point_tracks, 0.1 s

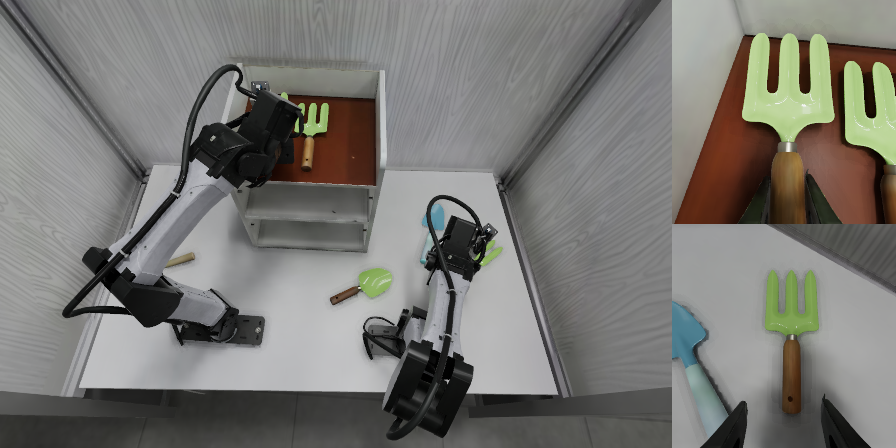R 318 91 893, 49 5 87, 59 71 -37, 49. L -136 -173 732, -6 -37 93, 100 -6 4, 21. Camera 904, 2 -49 -87
0: (451.0, 261.7, 0.789)
1: (450.9, 249.5, 0.906)
2: (470.6, 269.8, 0.881)
10: (263.1, 151.3, 0.621)
11: (280.7, 140.6, 0.733)
12: (260.7, 141.6, 0.731)

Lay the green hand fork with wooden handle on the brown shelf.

0: (452.8, 263.7, 0.798)
1: (451.8, 252.6, 0.916)
2: (471.7, 273.1, 0.889)
10: (263.3, 155.6, 0.627)
11: (273.2, 144.3, 0.738)
12: (263.5, 144.8, 0.737)
